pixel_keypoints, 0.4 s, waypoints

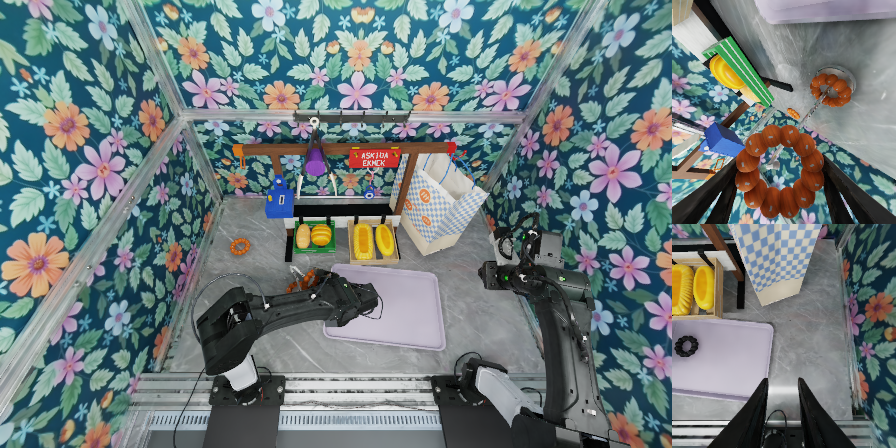R 400 129 730, -1 8 100, 100 1 1, 33. L -70 170 810, -44 -24 86, -37 93 6, 75. Camera 901, 1 -63 -78

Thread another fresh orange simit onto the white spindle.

R681580500642573500659573500 L494615500469604498481564497
